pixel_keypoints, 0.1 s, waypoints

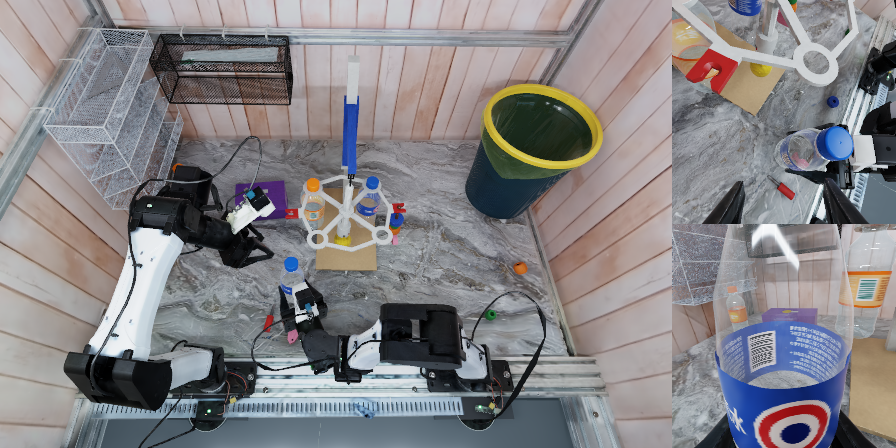R -101 149 868, -40 -79 47, 91 -30 28, 51. L -153 46 765, 67 25 70, 46 59 -66, 51. Camera 947, 1 -50 -86

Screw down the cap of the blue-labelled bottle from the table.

R476663500451597506464591494 L380510492436554482433518476
